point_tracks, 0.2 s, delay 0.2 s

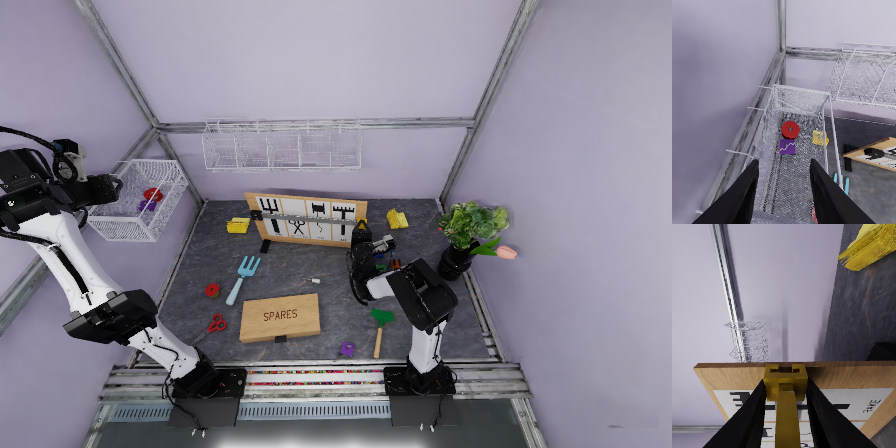R 91 7 913, 9 -77 63, 0 63 78, 38. L -594 -101 668, -15 -34 93, 98 -14 11, 50. Camera 886, -1 -63 -77
0: (360.8, 254.6, 0.838)
1: (362.3, 220.6, 0.891)
2: (361.0, 230.9, 0.936)
10: (69.7, 195.8, 0.557)
11: (121.6, 183.3, 0.672)
12: (92.3, 186.6, 0.664)

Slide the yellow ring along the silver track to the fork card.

0: (346.0, 252.9, 0.842)
1: (347.1, 219.4, 0.896)
2: (346.6, 229.1, 0.939)
10: (69.6, 195.8, 0.556)
11: (121.4, 183.3, 0.672)
12: (92.4, 186.5, 0.664)
